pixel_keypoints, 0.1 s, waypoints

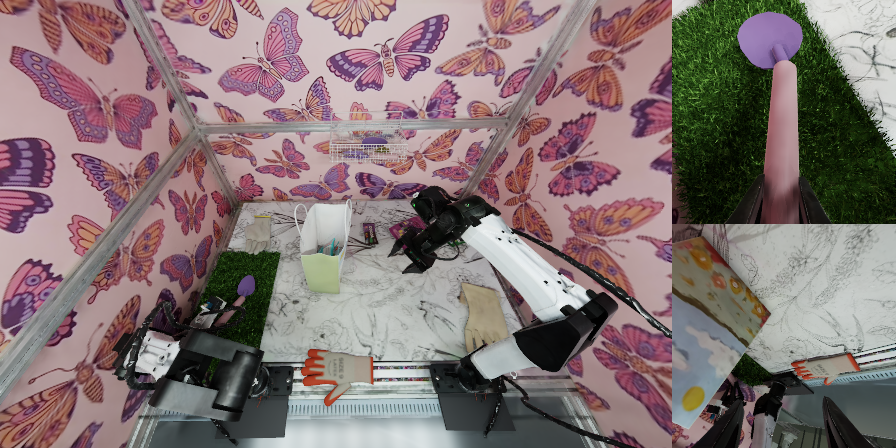R 179 110 625, -45 58 68, 66 73 -18, 55. L -361 307 665, 18 5 98, 88 44 -18, 24. Camera 797, -1 -63 -77

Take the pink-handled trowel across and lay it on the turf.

R593524500554544499570570501 L350696545384652540374650531
